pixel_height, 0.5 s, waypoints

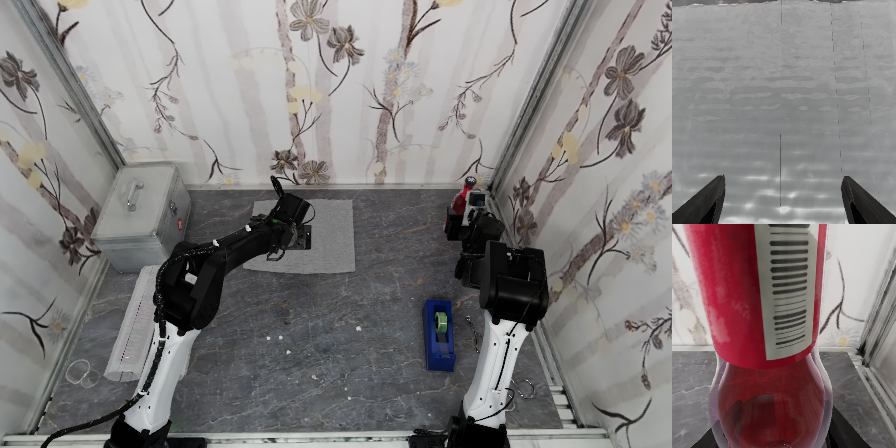R 353 800 701, -2 17 99, 100 0 2, 56. L -125 874 658, -1 82 58, 100 0 1, 84. Camera 891, 1 78 63, 100 -1 0

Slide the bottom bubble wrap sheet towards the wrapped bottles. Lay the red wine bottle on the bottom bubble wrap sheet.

R461207106497501501474 L291268000484500500501
